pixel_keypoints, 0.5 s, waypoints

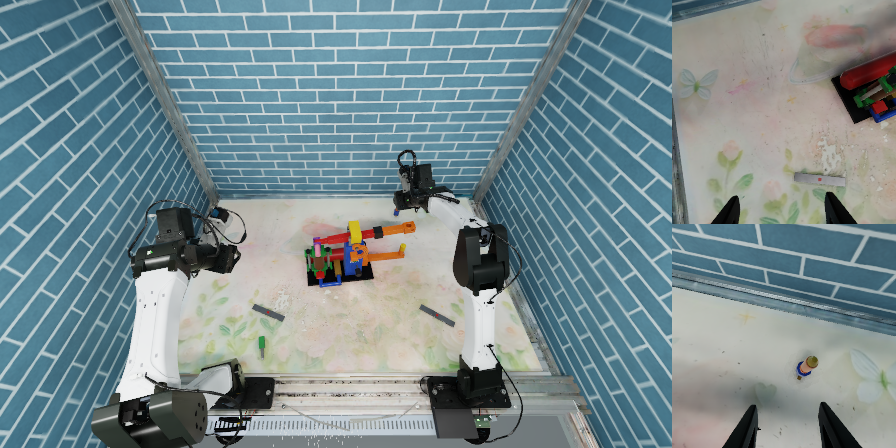R 237 -90 1013, -17 -5 98, 97 -19 16, 39. L -284 79 721, 16 5 99, 97 19 -16, 53. Camera 861, -1 -64 -77

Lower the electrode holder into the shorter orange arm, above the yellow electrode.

R585471532563473529575469527 L363549500406549499379539501
